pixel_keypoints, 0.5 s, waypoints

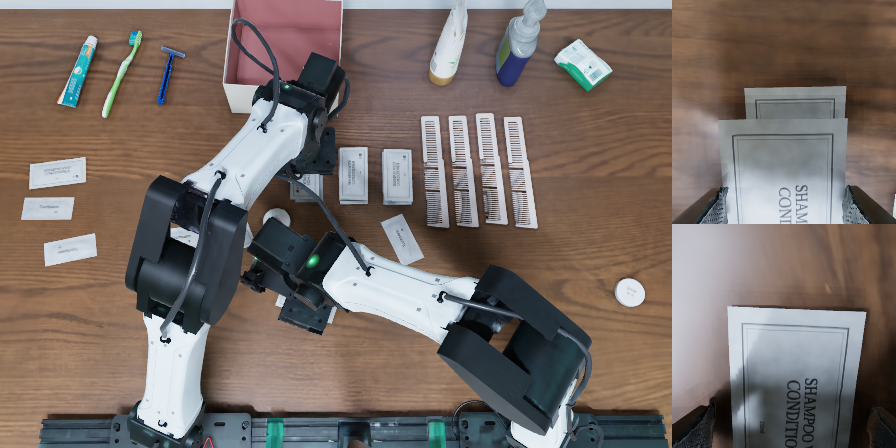R -45 118 886, -16 29 94, 31 -89 32, 61. L -52 -100 929, -2 15 99, 100 -1 2, 46. Camera 891, 1 -32 -95

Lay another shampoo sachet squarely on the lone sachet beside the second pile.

R482591500463650499481574501 L470373494492401496455402495
